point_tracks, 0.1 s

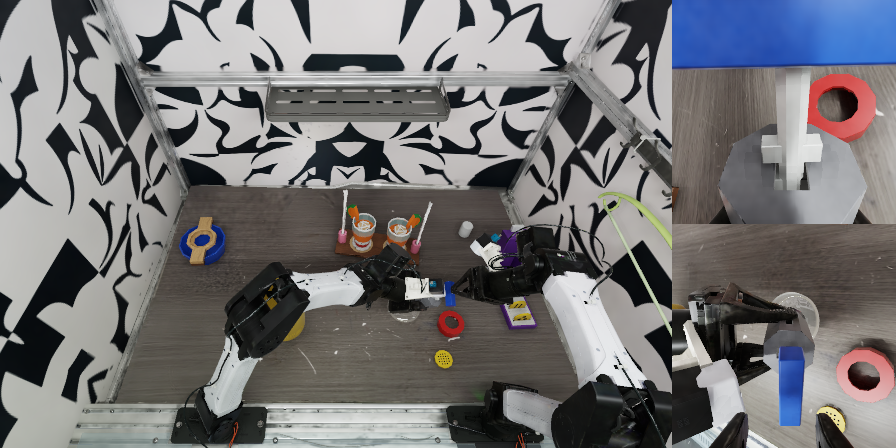R 287 152 791, -55 28 78, 83 27 49, 39. L 219 191 894, 76 33 56, -10 91 -41, 48. Camera 883, 1 -64 -77
0: (512.5, 283.0, 0.697)
1: (453.7, 288.6, 0.777)
2: (470.6, 293.1, 0.806)
10: (389.9, 287.5, 0.826)
11: (421.2, 311.8, 0.880)
12: (421.1, 285.4, 0.907)

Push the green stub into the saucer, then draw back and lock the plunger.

0: (504.0, 283.8, 0.717)
1: (447.8, 288.4, 0.798)
2: (464.3, 292.4, 0.827)
10: (389.9, 287.5, 0.826)
11: (421.2, 303.3, 0.888)
12: (421.2, 293.5, 0.899)
